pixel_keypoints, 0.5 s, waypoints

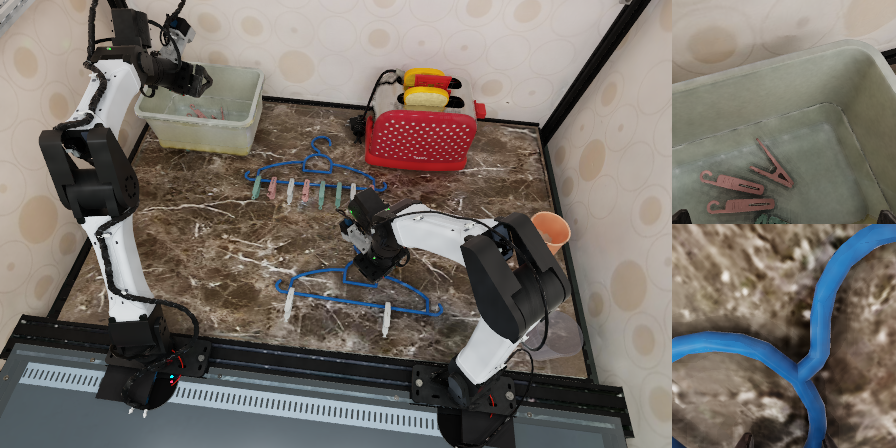R 85 107 899, -9 46 88, 74 -56 37, 30. L -335 -347 933, 30 -25 92, 91 36 -20, 84. Camera 837, 3 -51 -86

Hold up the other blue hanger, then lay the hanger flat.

R545477475523517483537501481 L322273500378291499340270501
